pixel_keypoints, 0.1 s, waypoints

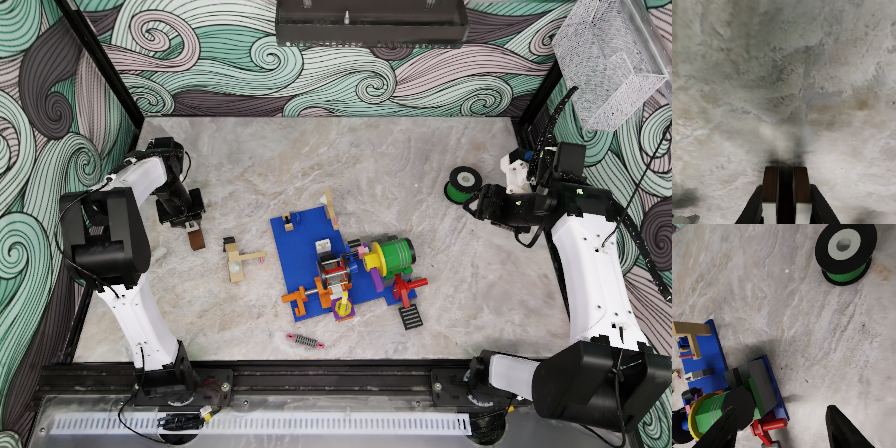R 287 -29 787, -33 -3 94, 90 29 33, 58. L -359 -3 976, -2 47 88, 94 -30 18, 29. Camera 890, 1 -48 -88

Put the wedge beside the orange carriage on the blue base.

R670454530618438532646458525 L339459494359496492352500497
